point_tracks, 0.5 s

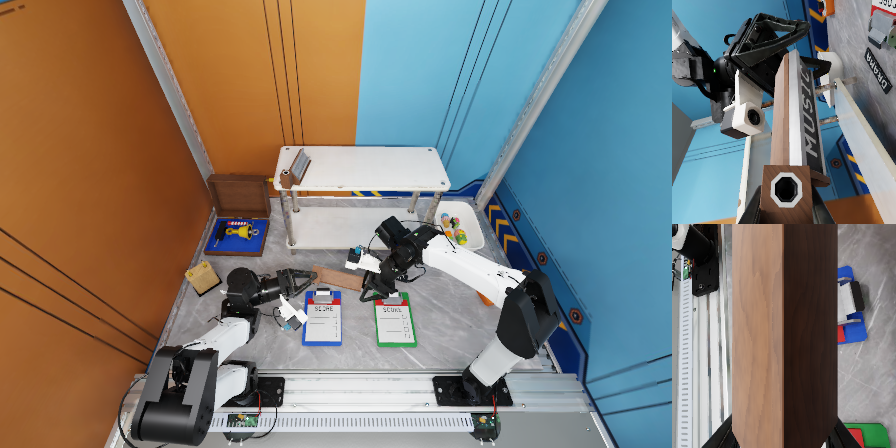R 79 190 774, -60 66 45, 12 -48 87, 52. L -63 145 748, 95 -24 22, -10 41 91, 27. Camera 863, 1 -65 -76
0: (393.9, 266.4, 0.720)
1: (363.6, 301.0, 0.742)
2: (364.5, 283.1, 0.806)
10: (268.6, 290.4, 0.722)
11: (312.5, 279.2, 0.770)
12: (312.9, 275.2, 0.727)

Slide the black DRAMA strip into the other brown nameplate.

0: (419.4, 268.0, 0.728)
1: (387.8, 300.6, 0.756)
2: (387.6, 282.0, 0.818)
10: (268.2, 290.0, 0.722)
11: (312.2, 277.5, 0.758)
12: (312.3, 275.8, 0.739)
